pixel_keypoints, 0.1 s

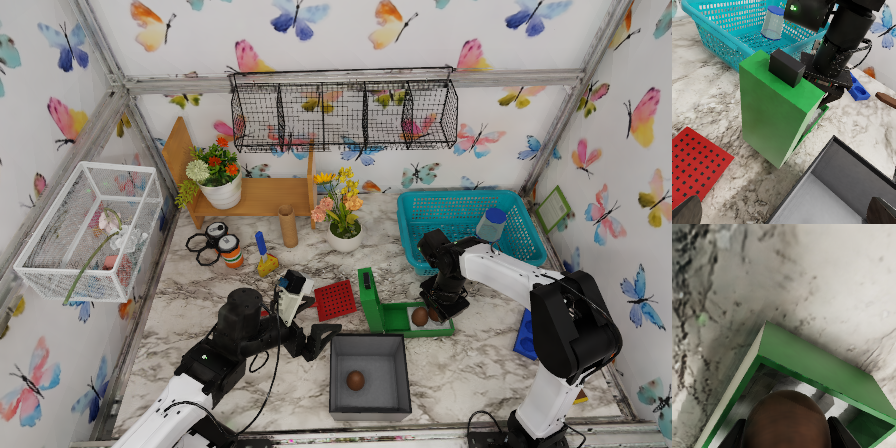R 248 216 919, 1 64 76, 52 65 -55, 42. L -29 181 744, 80 -13 58, 58 40 -71, 91. Camera 886, -1 -65 -76

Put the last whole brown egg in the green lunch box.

R613597503596623499611649503 L431663496503663492470611498
